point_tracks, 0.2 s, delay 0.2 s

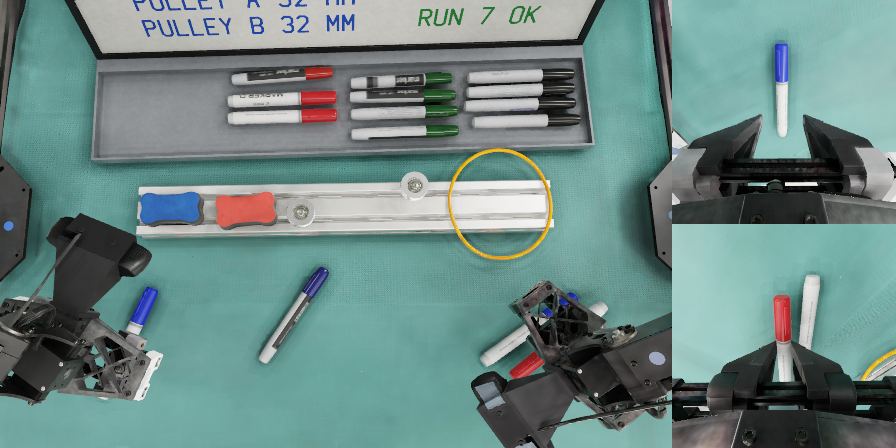R 248 141 632, 7 16 99, -59 -79 17, 13. L -248 133 602, 0 18 98, 93 37 -6, 45. Camera 681, -1 -20 -98
0: (594.2, 355.4, 0.514)
1: (562.4, 359.5, 0.629)
2: (543.4, 335.6, 0.635)
10: (53.1, 351.1, 0.484)
11: (135.1, 357.2, 0.600)
12: (81.4, 334.4, 0.604)

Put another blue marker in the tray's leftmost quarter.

0: (622.7, 357.6, 0.464)
1: (573.2, 360.2, 0.580)
2: (560.6, 344.6, 0.583)
10: (53.0, 351.3, 0.484)
11: (135.3, 357.4, 0.600)
12: (81.1, 334.3, 0.604)
